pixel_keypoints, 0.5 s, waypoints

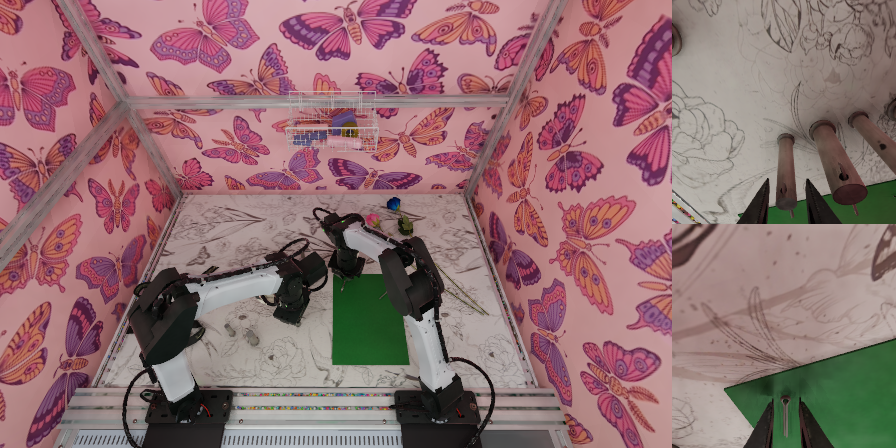R 32 169 970, 0 63 78, 94 27 -22, 18. L -111 256 851, 1 63 78, 36 -73 59, 26. Camera 882, -1 -63 -78

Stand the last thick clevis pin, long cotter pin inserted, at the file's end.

R511549503503576504517584502 L442590395463599416453629419
